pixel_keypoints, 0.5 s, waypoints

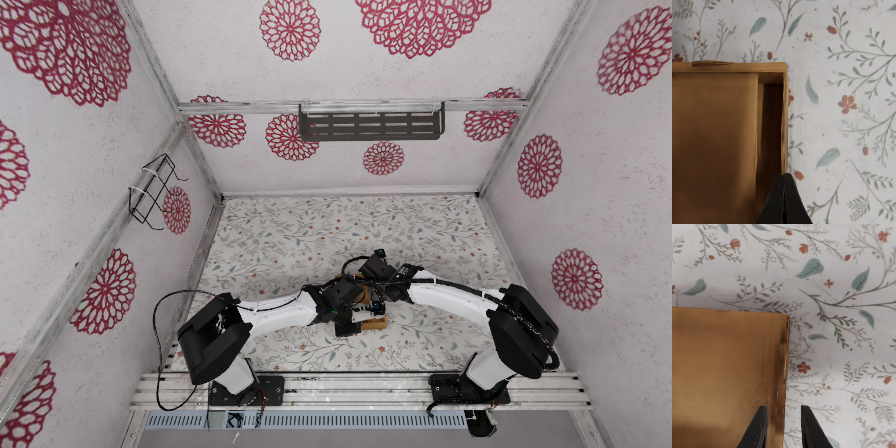R 146 205 878, 1 23 97, 99 -14 2, 25. L 68 299 833, 50 50 70, 6 79 -61, 2. Camera 891, -2 -63 -78

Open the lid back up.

R552592495537589498555587497 L502633503522654506521647500
